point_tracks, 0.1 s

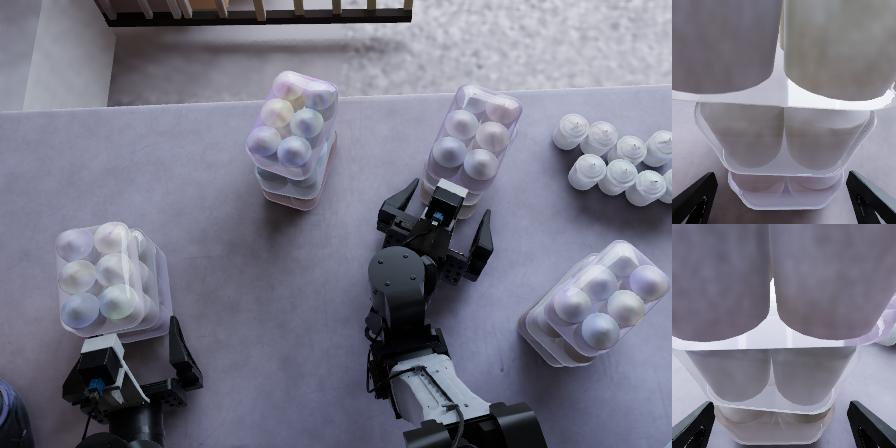R 144 -26 766, 44 -76 48, 90 41 -17, 95. L -243 134 725, -20 -81 55, 98 -21 4, 95. Camera 753, -2 -31 -95
0: (413.2, 279.0, 0.708)
1: (407.6, 185.3, 0.776)
2: (491.1, 221.8, 0.756)
10: (136.5, 435.7, 0.660)
11: (181.6, 325.2, 0.727)
12: (87.4, 346.0, 0.723)

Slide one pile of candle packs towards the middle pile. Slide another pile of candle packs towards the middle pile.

0: (414.4, 274.3, 0.711)
1: (406.8, 181.4, 0.779)
2: (490.6, 216.2, 0.760)
10: (134.8, 429.6, 0.662)
11: (179.5, 319.2, 0.728)
12: (85.3, 340.0, 0.723)
